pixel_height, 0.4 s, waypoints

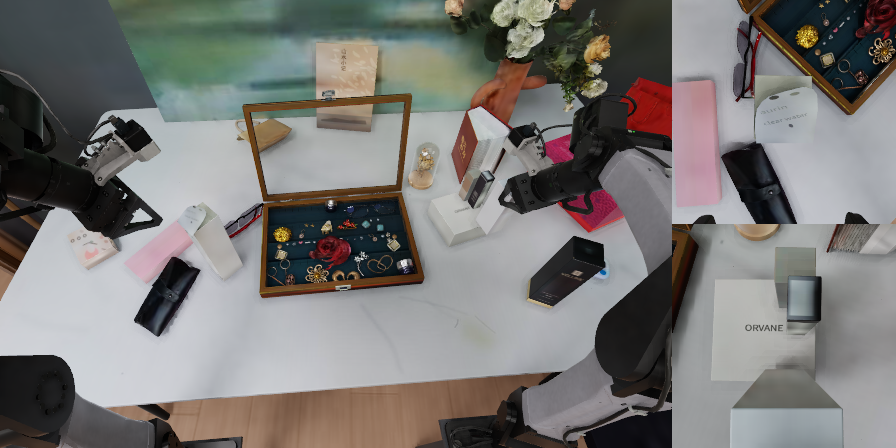R 336 519 430, -18 87 46, 94 1 34, 32. L -311 412 326, 33 87 36, 75 -1 -66, 63. Camera 696, -2 82 58, 100 2 0

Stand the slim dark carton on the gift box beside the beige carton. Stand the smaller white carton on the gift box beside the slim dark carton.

R507192166500502500481 L143209284500500500501
